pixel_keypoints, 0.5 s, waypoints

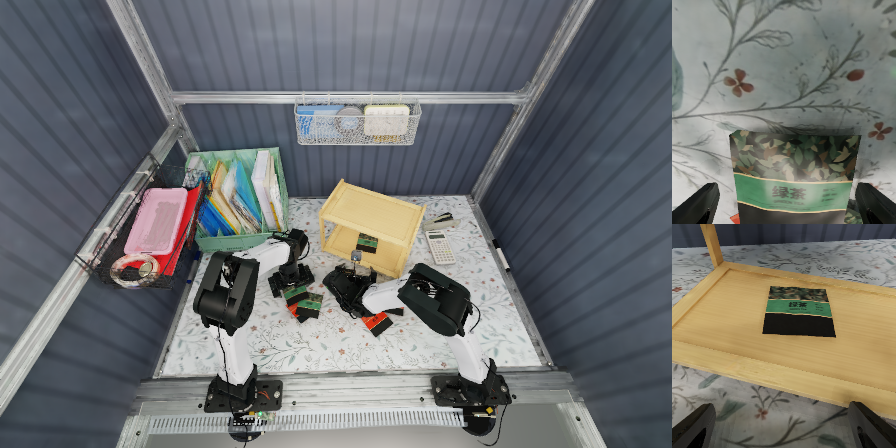R 75 155 962, 20 -43 88, 98 11 -16, 88. L -144 221 932, -1 66 75, 91 -30 28, 87. Camera 881, 0 -64 -77

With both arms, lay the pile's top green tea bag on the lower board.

R509653394477618367511598419 L455571514475588515443608513
